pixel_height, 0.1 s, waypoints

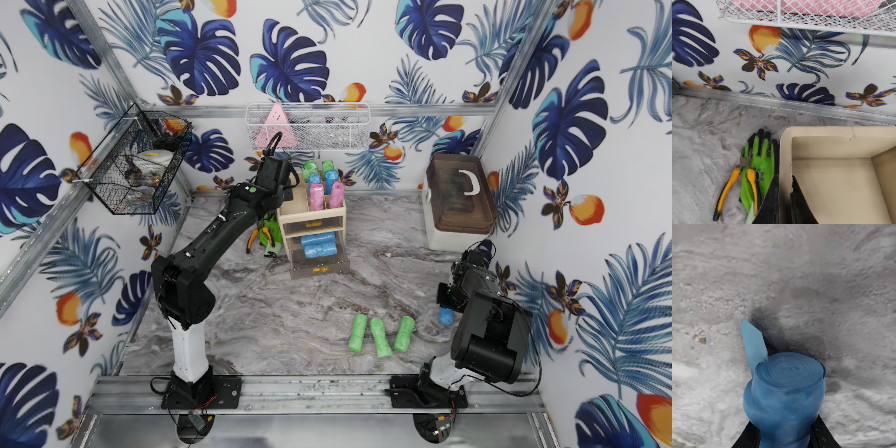R 352 866 358, 4 99 12, 95 0 -30, 27. L -190 612 636, -16 57 81, 98 1 18, 8. Camera 886, 0 78 62, 100 0 0

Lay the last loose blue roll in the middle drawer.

R448301068501492498473 L276187274499500501492
